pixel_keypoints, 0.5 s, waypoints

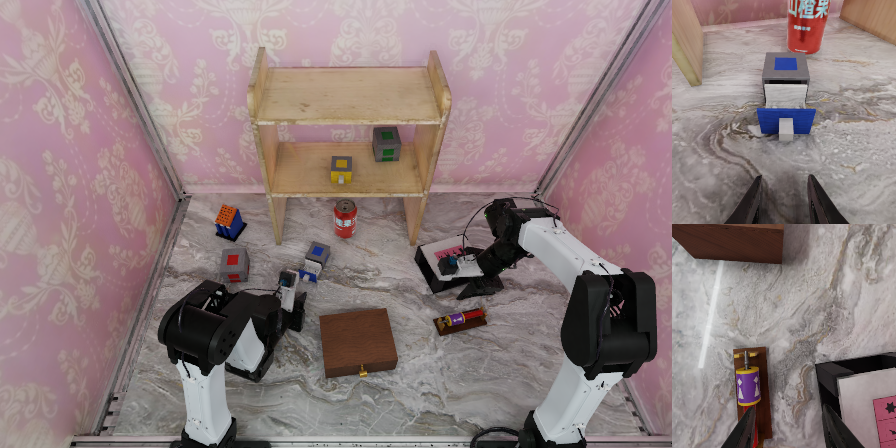R 284 146 882, -45 60 66, -18 -79 59, 49. L -98 181 968, 33 -40 86, 94 26 -24, 33. Camera 883, -1 -64 -77

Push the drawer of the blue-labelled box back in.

R627531515589587510584544513 L443641506473598502456590500
